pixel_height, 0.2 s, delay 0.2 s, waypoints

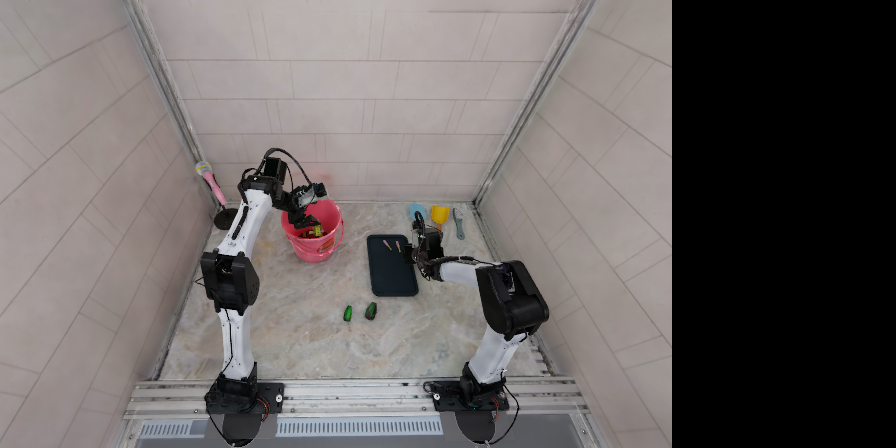R 280 836 591, -8 65 75, -99 0 -10, 27. L -64 653 601, 67 69 28, -17 -22 96, 78. Camera 892, 0 76 65, 100 0 0

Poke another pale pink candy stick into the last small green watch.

R400247032499500500501 L316216242499501500501
